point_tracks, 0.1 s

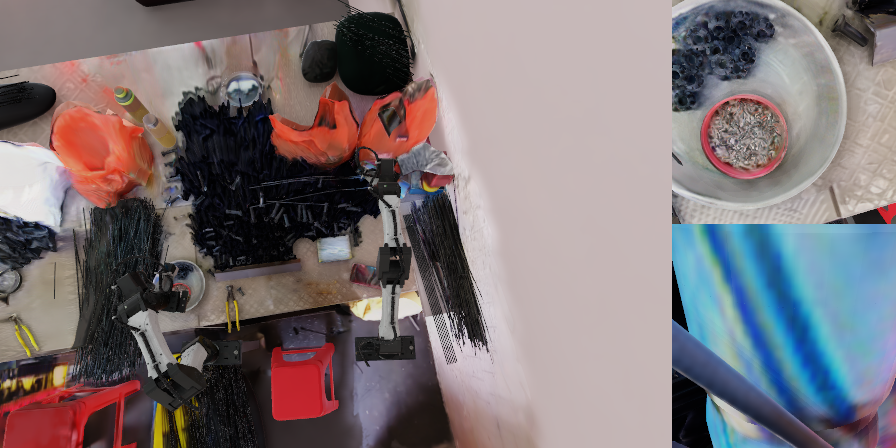R 188 -162 1447, 14 -24 96, 45 -85 -28, 62. L -536 236 1264, 4 2 100, 99 16 -5, 93. Camera 1419, 0 -26 -96
0: (384.9, 185.8, 1.331)
1: (380.3, 190.8, 1.458)
2: (391.0, 171.7, 1.435)
10: (155.6, 301.7, 1.144)
11: (190.8, 298.1, 1.261)
12: (157.8, 292.2, 1.266)

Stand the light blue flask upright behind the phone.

0: (385.0, 186.7, 1.299)
1: (383.0, 187.5, 1.421)
2: (388.4, 177.8, 1.410)
10: (155.7, 301.7, 1.144)
11: (190.9, 298.1, 1.261)
12: (157.8, 292.2, 1.266)
